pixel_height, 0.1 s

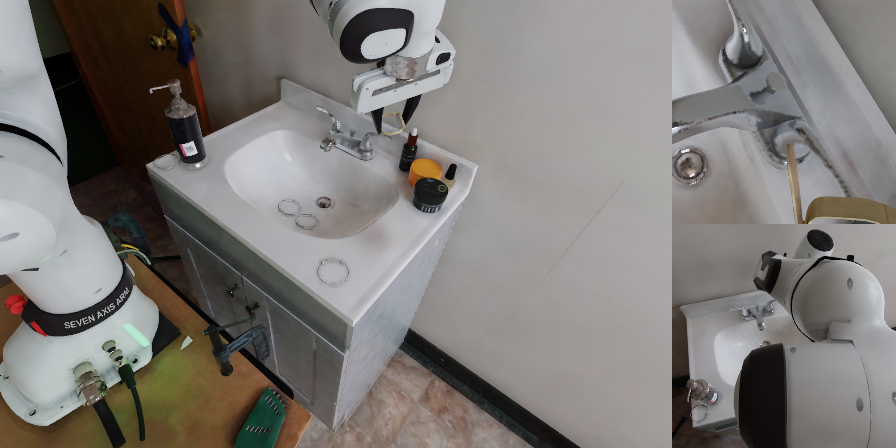R 147 399 702, 7 94 32, 91 -19 37, 56. Camera 534, 5 72 69, 100 -6 0

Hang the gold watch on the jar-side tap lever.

R392123131507489488495
